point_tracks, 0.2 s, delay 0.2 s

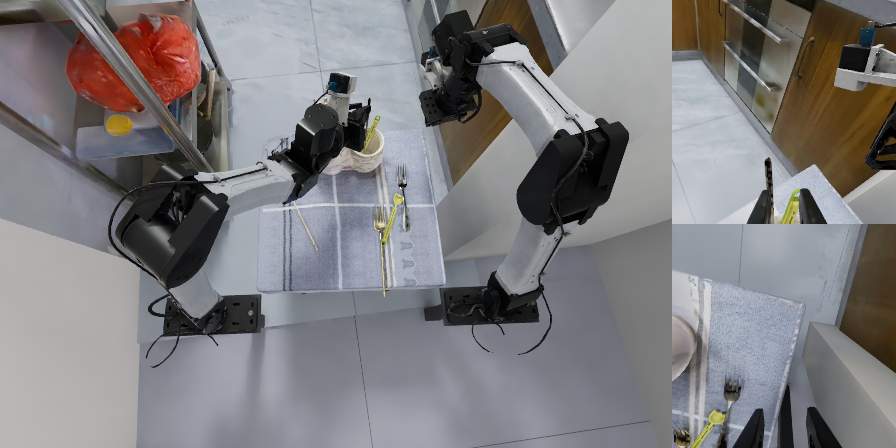R 221 -233 774, -5 16 99, 96 -28 9, 28. L 57 -243 731, 57 -67 48, 82 42 -39, 19. Camera 804, 1 -30 -96
0: (455.1, 91.4, 0.655)
1: (424.4, 122.9, 0.772)
2: (444.5, 117.5, 0.776)
10: (330.0, 140.7, 0.673)
11: (370.5, 112.2, 0.723)
12: (354.8, 106.9, 0.739)

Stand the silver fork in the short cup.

0: (455.1, 91.3, 0.656)
1: (424.1, 122.9, 0.772)
2: (444.6, 117.4, 0.776)
10: (309.2, 149.0, 0.615)
11: (348.7, 124.2, 0.687)
12: (331.1, 121.5, 0.702)
